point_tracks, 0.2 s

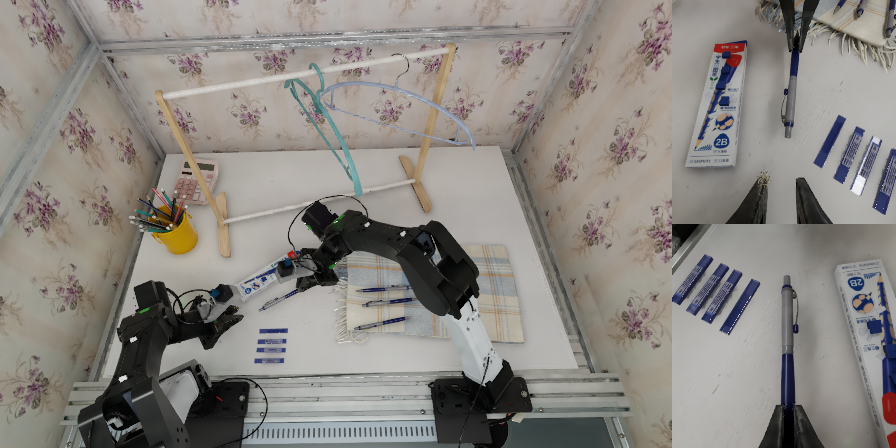R -86 157 939, -56 69 46, -46 -72 52, 8. L -233 211 881, 67 -3 74, 56 68 -47, 21. Camera 923, -2 -54 -84
0: (327.9, 255.5, 0.884)
1: (303.9, 291.7, 0.932)
2: (299.1, 282.5, 0.947)
10: (186.5, 326.4, 0.792)
11: (239.8, 321.5, 0.872)
12: (232.3, 307.5, 0.891)

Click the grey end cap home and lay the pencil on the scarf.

0: (348.9, 264.9, 0.861)
1: (316.2, 291.0, 0.921)
2: (315.1, 283.6, 0.932)
10: (186.0, 325.7, 0.791)
11: (239.6, 320.8, 0.871)
12: (231.9, 306.5, 0.890)
